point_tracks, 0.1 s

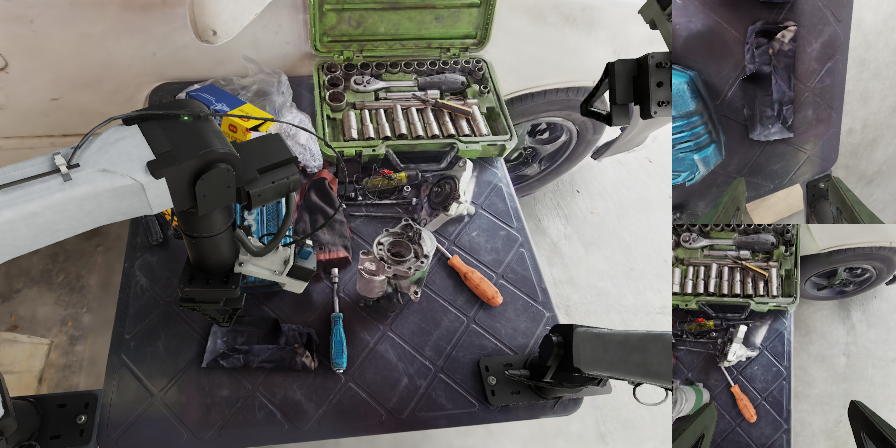R 354 -145 492, -10 -3 99, 99 -8 10, 92. L -139 99 520, -3 73 68, 1 68 -73, 59. Camera 662, 4 -46 -89
0: (730.2, 71.9, 0.373)
1: (582.1, 108.0, 0.487)
2: (666.2, 103.2, 0.498)
10: (211.4, 234.5, 0.438)
11: (222.4, 327.2, 0.491)
12: (234.0, 276.5, 0.549)

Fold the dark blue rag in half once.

0: (730.3, 71.8, 0.373)
1: (582.1, 107.9, 0.487)
2: (666.2, 103.1, 0.498)
10: (189.9, 233.6, 0.410)
11: (205.7, 324.0, 0.475)
12: (218.0, 267.7, 0.527)
